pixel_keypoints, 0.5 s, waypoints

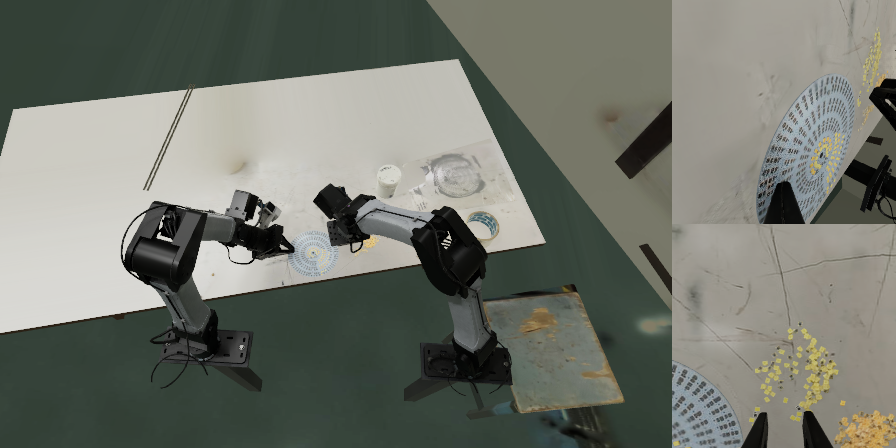R 30 31 1096, -2 18 98, 98 -19 6, 24. L -123 68 1084, 70 28 65, 71 -35 -61, 0. Camera 1000, 2 -48 -88

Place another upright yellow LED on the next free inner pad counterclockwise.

R515501496501513496519509499 L418521500458535498452540502
